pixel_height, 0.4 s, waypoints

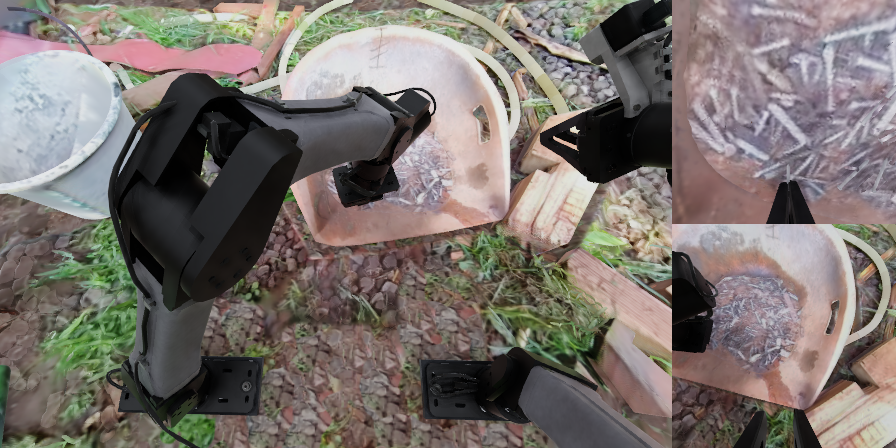R 262 316 241, -27 75 60, 92 1 40, 19. L 40 553 277, -5 99 10, 96 2 28, 1. Camera 590, -1 93 37, 100 2 0

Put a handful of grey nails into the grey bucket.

R558134275500500500501 L361190082498500501499
